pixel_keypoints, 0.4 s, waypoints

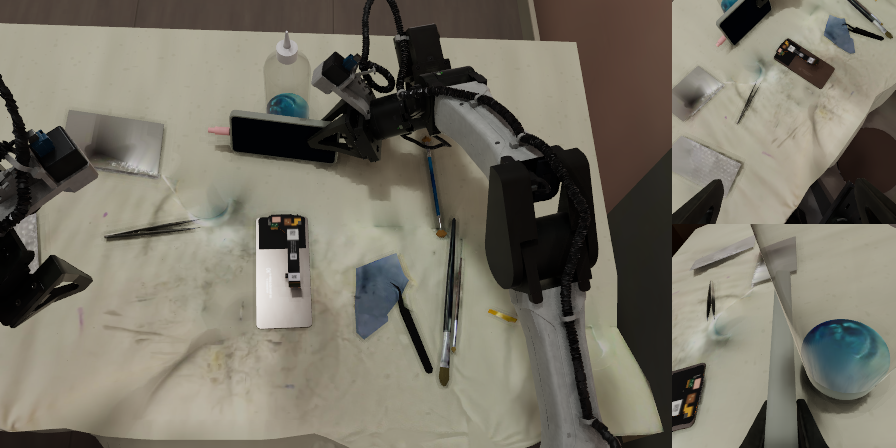R -27 -126 964, -91 20 37, 10 -76 64, 17. L -261 18 617, 36 11 93, 61 73 -32, 93. Camera 863, 6 -43 -90

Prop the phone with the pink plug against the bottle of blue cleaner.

R559339501480387499483358503 L119510500250601498190462501
